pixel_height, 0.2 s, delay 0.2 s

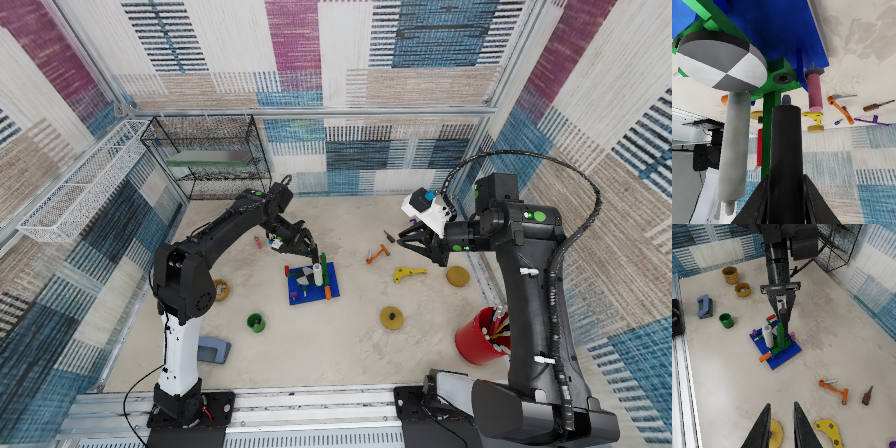R 140 445 314, -76 55 34, 42 2 91, 15. L -76 647 411, 69 70 -19, 29 -3 96, 23. Camera 794, -1 78 62, 100 1 0

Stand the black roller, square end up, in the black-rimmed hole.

R403239349500500500501 L313254136497500501477
